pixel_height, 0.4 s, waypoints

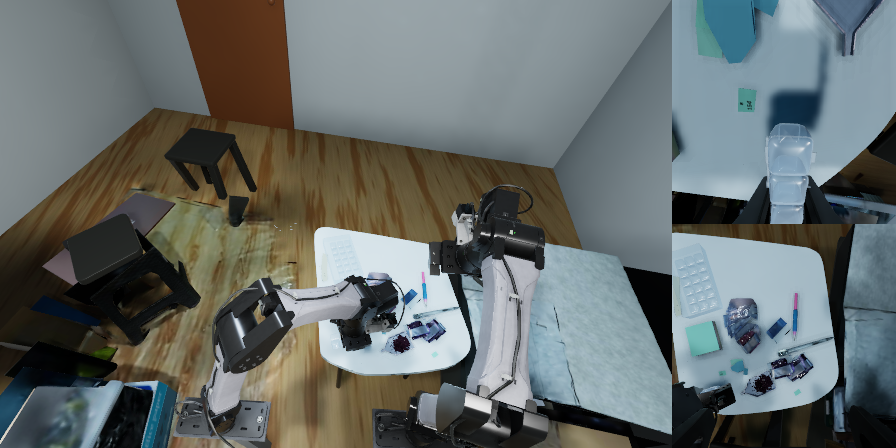R 274 575 384, 0 90 43, 100 3 -6, 92. L 63 835 311, -1 100 -1, 25 0 -97, 22. Camera 881, 2 76 65, 100 -3 0

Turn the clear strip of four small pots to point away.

R452264306 L351339042500457501497
